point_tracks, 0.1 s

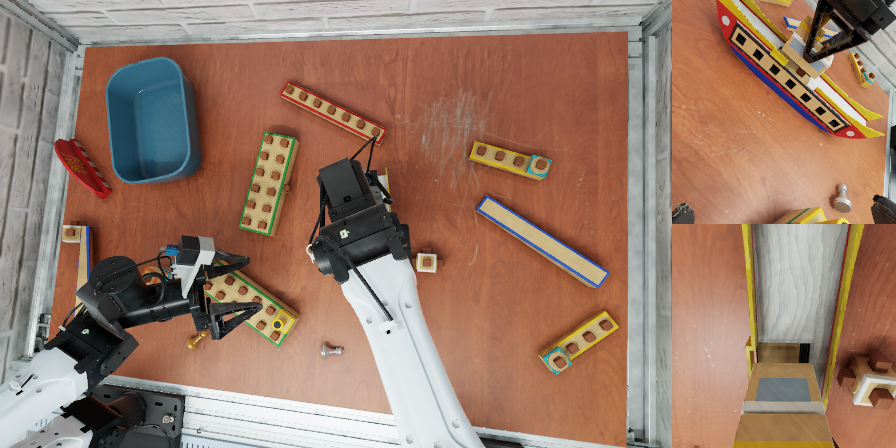R 65 47 599, 16 12 98, 98 -10 -15, 31. L -144 97 610, 94 -18 30, 34 64 -69, 93. Camera 696, -17 -10 -98
0: (371.5, 249.2, 0.481)
1: (361.0, 254.6, 0.603)
2: (392.8, 251.8, 0.595)
10: (169.2, 300.9, 0.575)
11: (254.4, 311.3, 0.571)
12: (242.1, 258.9, 0.649)

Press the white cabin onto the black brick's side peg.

0: (371.4, 250.2, 0.476)
1: (369.3, 252.6, 0.596)
2: (381.9, 251.5, 0.593)
10: (169.2, 300.9, 0.575)
11: (254.4, 311.2, 0.571)
12: (242.1, 258.9, 0.649)
